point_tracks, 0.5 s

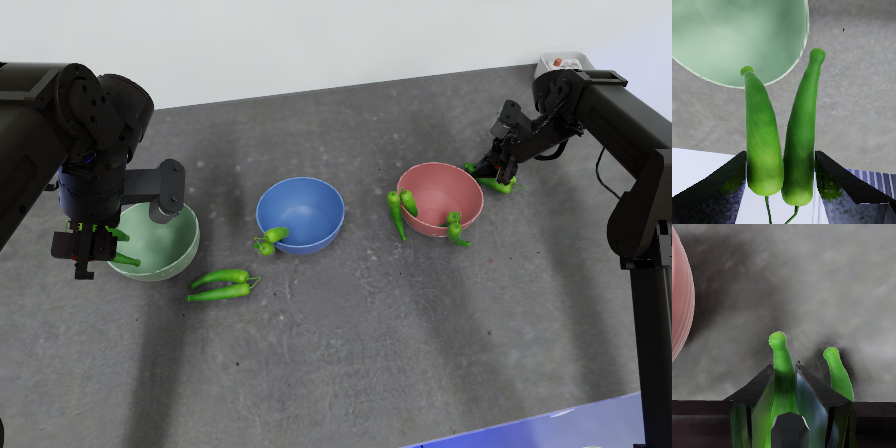R 276 -102 781, -52 36 77, 44 -67 60, 13. L -317 13 512, -48 44 75, 14 89 -44, 40. Camera 607, 0 -58 -81
0: (533.7, 139.7, 0.688)
1: (475.9, 176.8, 0.771)
2: (479.8, 166.7, 0.791)
10: (89.8, 185.8, 0.422)
11: (84.5, 256.2, 0.499)
12: (90.6, 213.6, 0.526)

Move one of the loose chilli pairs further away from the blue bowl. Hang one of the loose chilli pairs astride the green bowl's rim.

0: (532.0, 143.4, 0.693)
1: (473.2, 182.4, 0.770)
2: (478.9, 166.7, 0.801)
10: (97.3, 191.2, 0.436)
11: (82.8, 244.8, 0.516)
12: (87.2, 231.3, 0.526)
